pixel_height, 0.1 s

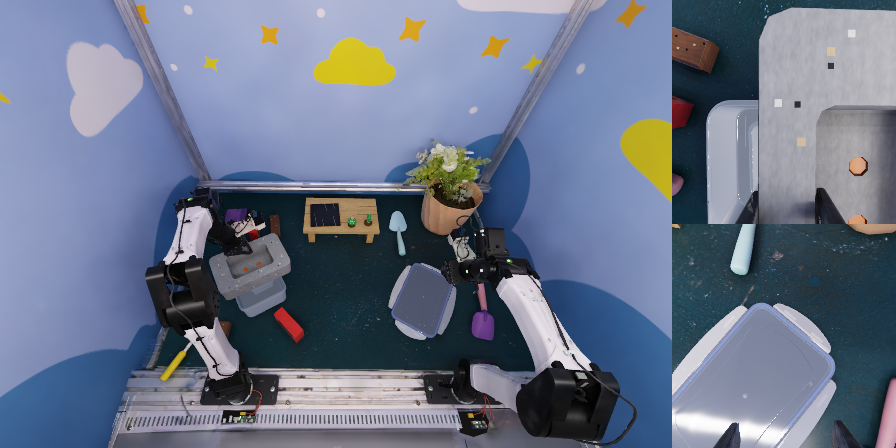R 364 717 410, -8 87 49, 98 -1 18, 48. L -267 732 491, 36 92 19, 50 -2 -86, 27. Camera 880, 2 78 63, 100 -2 0

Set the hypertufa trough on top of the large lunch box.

R452270163500500500499 L247247157501500496473
